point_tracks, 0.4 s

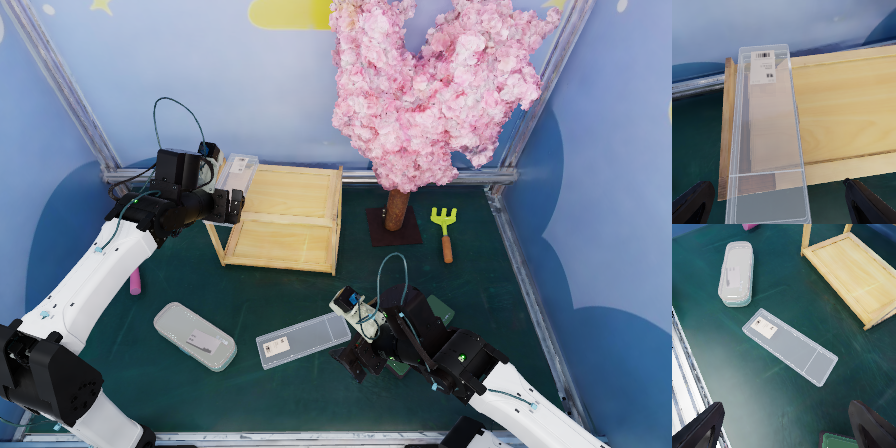R 25 203 719, -62 10 77, 56 -64 53, 91. L -245 -56 829, 15 -18 97, 98 18 -12, 92. Camera 890, 1 -63 -78
0: (397.8, 343.0, 0.626)
1: (332.4, 358.6, 0.689)
2: (364.8, 311.0, 0.748)
10: (192.1, 205.0, 0.712)
11: (245.7, 202.2, 0.822)
12: (196.3, 193.2, 0.835)

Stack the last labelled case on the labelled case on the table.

0: (397.8, 342.9, 0.626)
1: (332.2, 358.8, 0.689)
2: (364.9, 310.8, 0.748)
10: (192.9, 198.1, 0.724)
11: (244.1, 192.8, 0.835)
12: (194.3, 186.3, 0.845)
